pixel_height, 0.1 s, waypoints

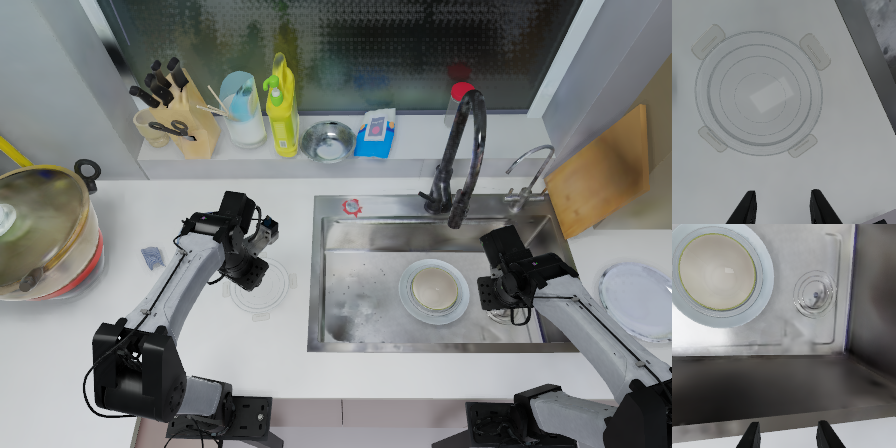R 335 841 334, 17 95 25, 98 -18 2, 34. L -199 824 372, 6 99 10, 84 0 -54, 34. Camera 1167, -1 85 52, 100 2 0

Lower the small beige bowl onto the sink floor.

R483305276501500491501 L264291293493519506501
